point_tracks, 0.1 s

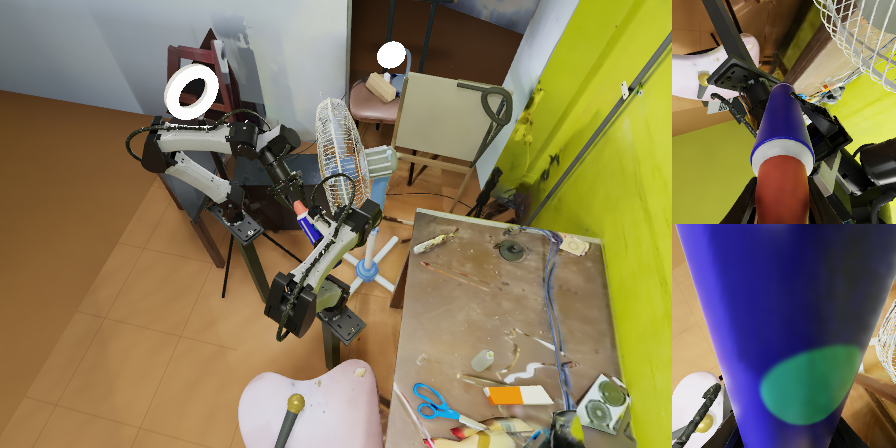R -37 62 1116, -46 18 87, 70 -53 48, 49. L -101 -46 1092, 50 85 17, 86 -46 -24, 34. Camera 1127, 0 -53 -85
0: (343.4, 239.8, 1.011)
1: (314.4, 252.7, 1.099)
2: (331.7, 239.2, 1.132)
10: (277.0, 169.9, 1.072)
11: (307.8, 202.9, 1.086)
12: (291.6, 212.0, 1.099)

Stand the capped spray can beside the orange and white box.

0: (343.4, 239.7, 1.011)
1: (319.7, 247.8, 1.109)
2: (326.3, 242.6, 1.122)
10: (276.7, 170.4, 1.073)
11: (312.8, 200.4, 1.084)
12: (285.7, 215.3, 1.105)
